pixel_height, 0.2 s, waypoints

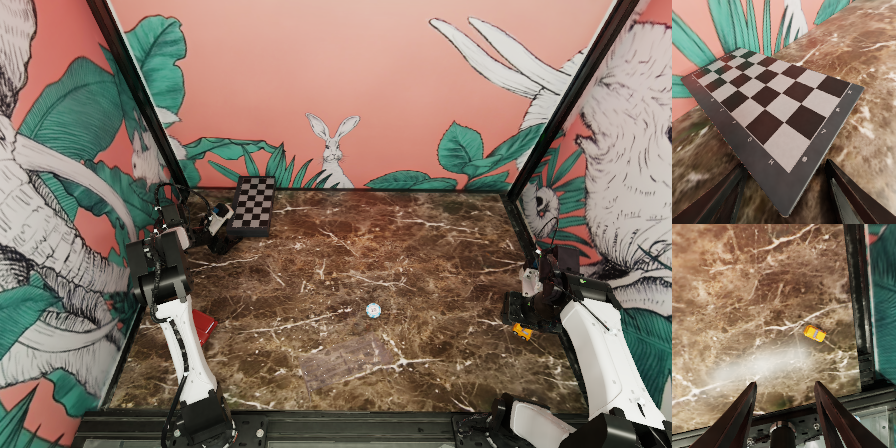R 426 737 333, 7 96 26, 97 -1 -25, 60. L -316 862 677, 62 50 61, 65 11 -75, 77. Camera 878, 1 77 64, 100 -2 0

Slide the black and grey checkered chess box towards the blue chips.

R517318141500500500500 L231229020502501503488
